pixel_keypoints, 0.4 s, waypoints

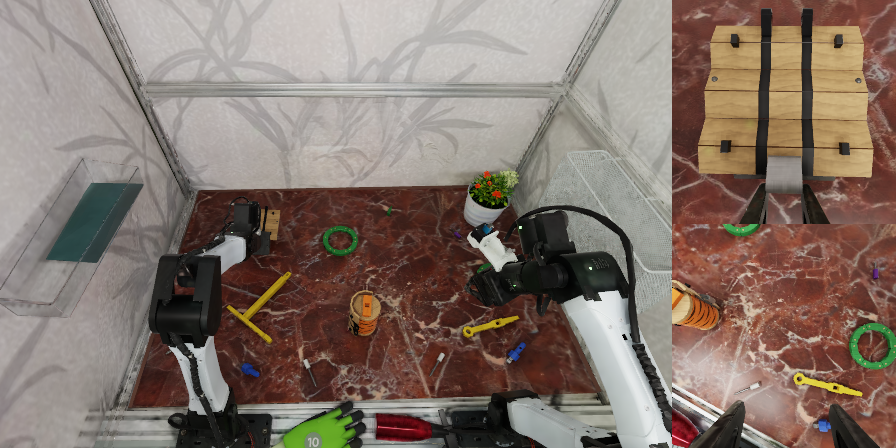R 307 122 724, -24 22 94, 87 -38 31, 59. L -239 53 1025, -8 3 100, 100 3 8, 23. Camera 885, 1 -63 -78

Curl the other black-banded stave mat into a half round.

R690570420629600415643574423 L418536447430528452422525454
